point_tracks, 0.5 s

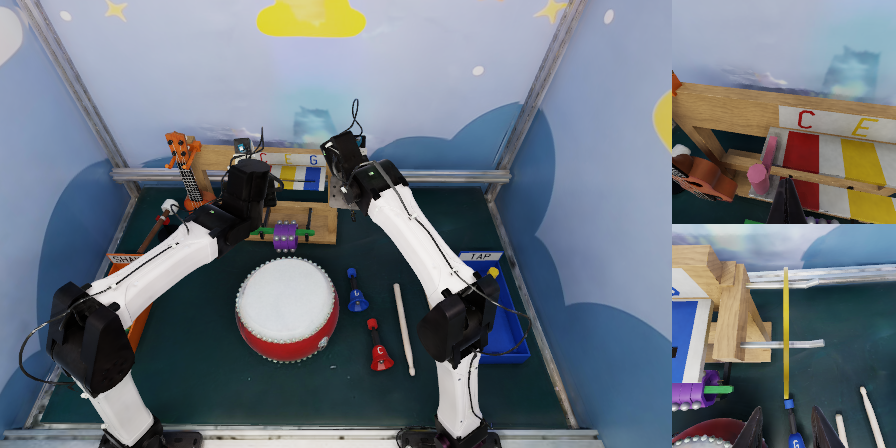R 41 -66 843, 3 -4 100, 100 6 -2, 34. L -186 -104 850, -12 -50 86, 99 -9 9, 0. Camera 893, 1 -64 -77
0: (355.7, 192.0, 0.723)
1: (342.1, 193.6, 0.844)
2: (366.5, 194.9, 0.843)
10: (249.0, 201.9, 0.747)
11: (257.5, 177.3, 0.851)
12: (248.5, 178.1, 0.849)

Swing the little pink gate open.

0: (355.5, 192.4, 0.726)
1: (342.0, 194.2, 0.847)
2: (366.3, 195.5, 0.846)
10: (243.4, 200.4, 0.753)
11: (252.9, 176.1, 0.857)
12: (244.0, 176.7, 0.855)
